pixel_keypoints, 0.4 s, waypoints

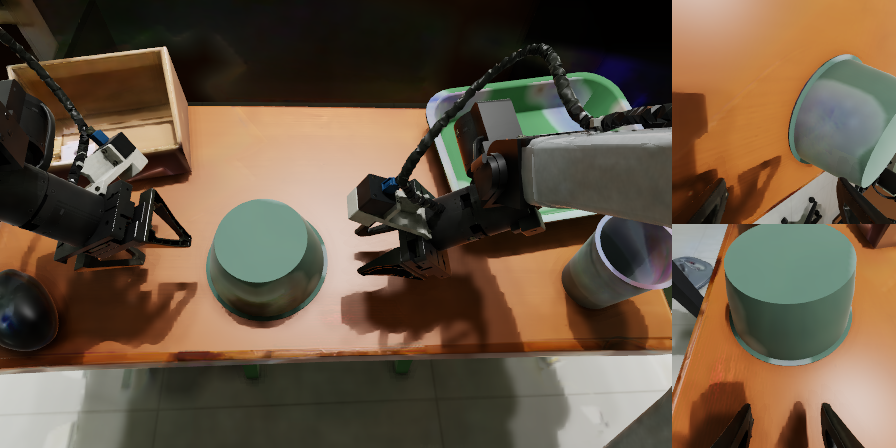R 37 31 571, -80 32 50, -4 -87 49, 50. L -207 29 551, 55 36 75, 84 -29 -47, 78. Camera 562, 3 -46 -89

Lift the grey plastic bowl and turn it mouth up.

R611488525518571506515489506 L222477500351520502298551498
